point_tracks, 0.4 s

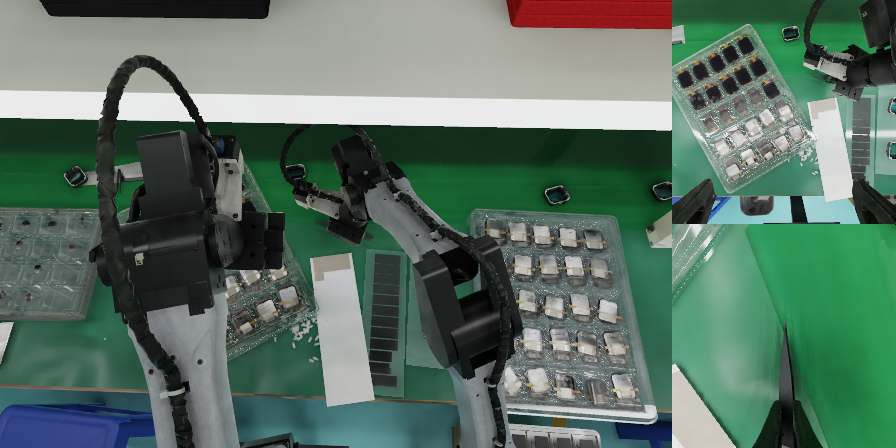R 8 4 901, -27 26 93, 37 -86 35, 9. L -126 13 583, 3 -4 100, 100 3 -3, 93. Camera 836, -2 -44 -90
0: (359.0, 207.8, 0.790)
1: (337.2, 232.2, 0.896)
2: (342.7, 219.4, 0.907)
10: (209.0, 242.5, 0.463)
11: (282.0, 235.9, 0.581)
12: (194.2, 233.1, 0.585)

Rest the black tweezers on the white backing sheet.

0: (356.5, 249.6, 0.704)
1: (335.1, 256.7, 0.818)
2: (345.3, 248.5, 0.823)
10: (209.0, 242.6, 0.463)
11: (282.0, 235.9, 0.581)
12: (194.2, 233.1, 0.585)
